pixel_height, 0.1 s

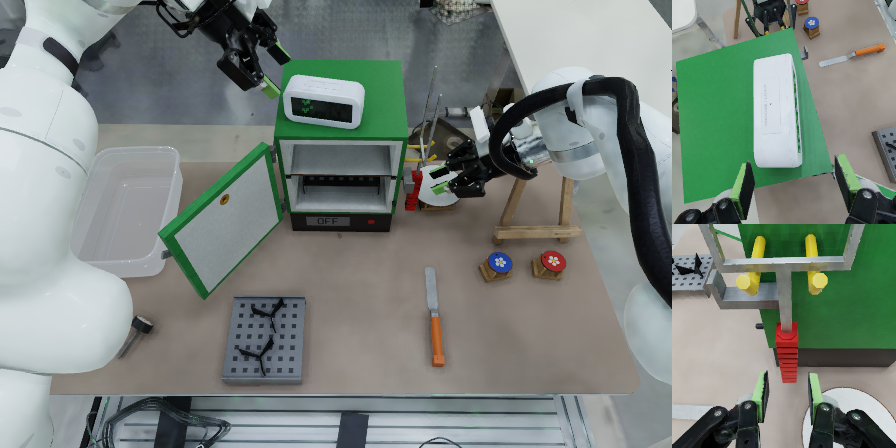R 207 708 580, -82 57 3, 3 -1 100, 40. L -97 455 597, 59 81 -4, -16 7 -98, 75. Camera 867, -1 83 56, 100 1 0

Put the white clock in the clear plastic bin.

R437182159500500500500 L283072417496502500501
